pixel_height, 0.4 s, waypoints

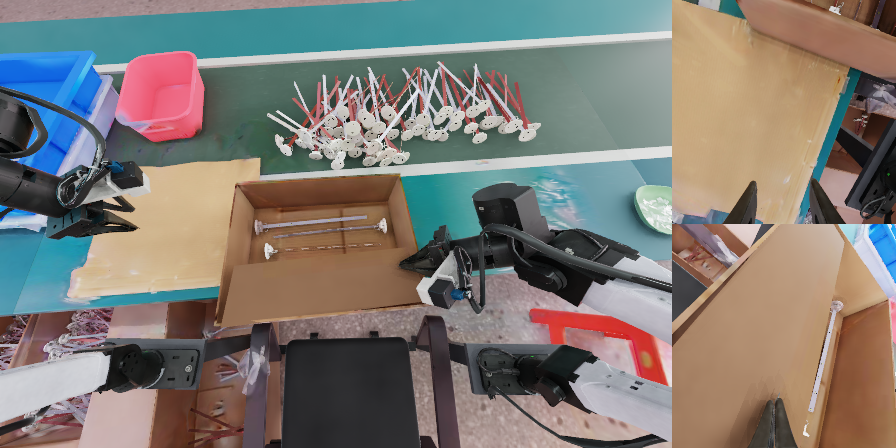R 134 467 102, -80 60 -2, -43 -55 71, 0. L -379 398 173, 24 97 9, 36 -1 -93, 35. Camera 613, -1 93 37, 100 1 0

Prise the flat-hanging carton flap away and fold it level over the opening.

R406263146501502498500 L128218214500500501501
